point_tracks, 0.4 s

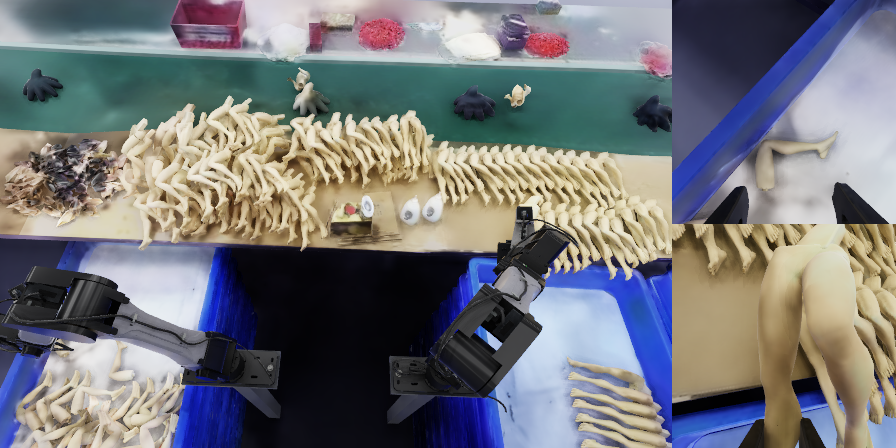R 440 55 968, 38 -23 90, 92 2 -38, 20. L -694 240 986, -50 3 87, 75 -48 45, 50. Camera 951, 1 -52 -85
0: (523.1, 263.3, 0.860)
1: (512.2, 247.0, 0.976)
2: (530.7, 247.7, 0.960)
10: (42.9, 333.6, 0.882)
11: (64.2, 315.0, 1.001)
12: (33.3, 332.0, 0.970)

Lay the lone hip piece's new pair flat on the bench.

0: (525.0, 257.1, 0.880)
1: (515.8, 243.3, 0.994)
2: (524.8, 243.6, 0.987)
10: (51.0, 342.7, 0.923)
11: (70.0, 323.1, 1.042)
12: (40.3, 339.1, 1.010)
